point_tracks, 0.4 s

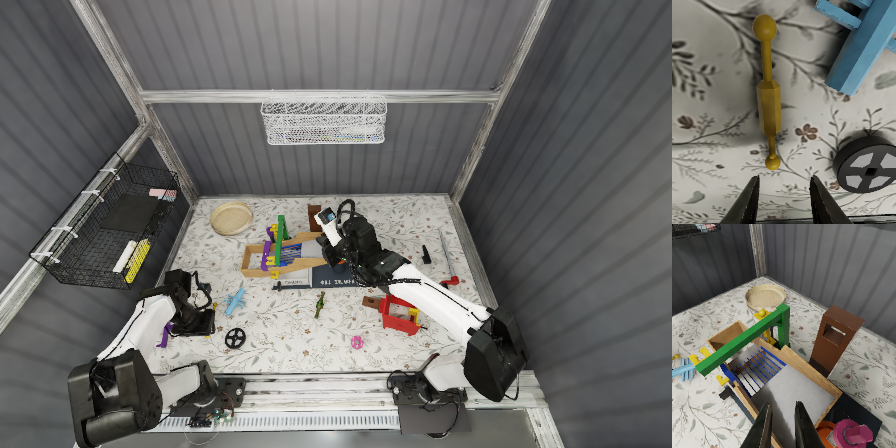R -41 41 782, -65 -23 73, 70 -55 45, 16. L -393 323 833, 6 62 79, 100 -5 -4, 34. Camera 894, -1 -63 -78
0: (350.5, 251.3, 0.695)
1: (317.0, 242.2, 0.774)
2: (326.1, 234.9, 0.790)
10: (187.1, 316.7, 0.739)
11: (215.0, 330.3, 0.832)
12: (197.6, 330.9, 0.834)

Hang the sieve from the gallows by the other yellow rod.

0: (350.5, 251.3, 0.695)
1: (317.1, 242.1, 0.774)
2: (326.1, 235.0, 0.790)
10: (189.6, 296.5, 0.762)
11: (214.2, 316.8, 0.846)
12: (196.2, 317.8, 0.846)
